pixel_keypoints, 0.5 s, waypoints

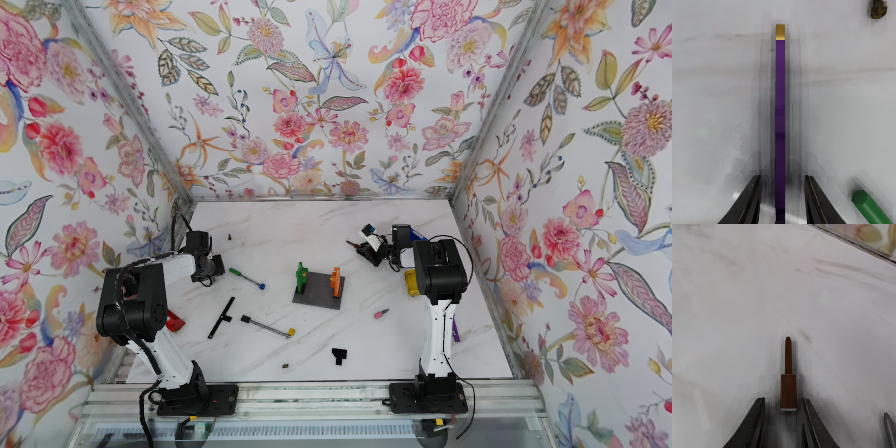R 97 92 1070, -72 -5 69, 55 -64 53, 27. L -435 165 1004, -16 25 96, 93 -28 23, 33. Camera 901, 0 -64 -77

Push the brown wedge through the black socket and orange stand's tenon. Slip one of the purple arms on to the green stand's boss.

R549539508520539511526529505 L368563500384566499371572501
